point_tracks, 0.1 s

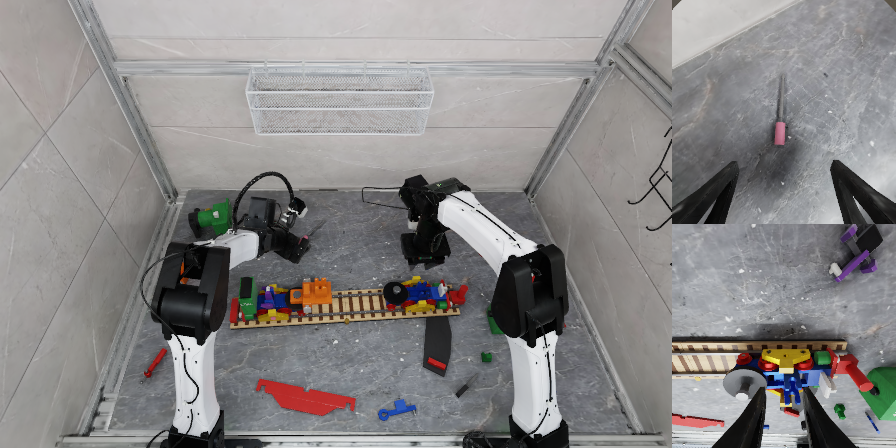R 201 100 922, -1 63 77, 100 -5 6, 35. L -115 43 1044, 38 5 92, 80 48 -36, 88. Camera 888, 1 -64 -77
0: (428.4, 234.8, 0.829)
1: (407.4, 265.7, 0.921)
2: (429.8, 264.4, 0.924)
10: (270.6, 239.2, 0.934)
11: (309.5, 249.5, 1.025)
12: (279.5, 230.2, 1.064)

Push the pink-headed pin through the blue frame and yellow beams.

0: (428.4, 234.9, 0.830)
1: (407.2, 265.8, 0.921)
2: (430.0, 264.5, 0.924)
10: (269.0, 238.6, 0.942)
11: (308.5, 248.9, 1.032)
12: (278.8, 229.7, 1.072)
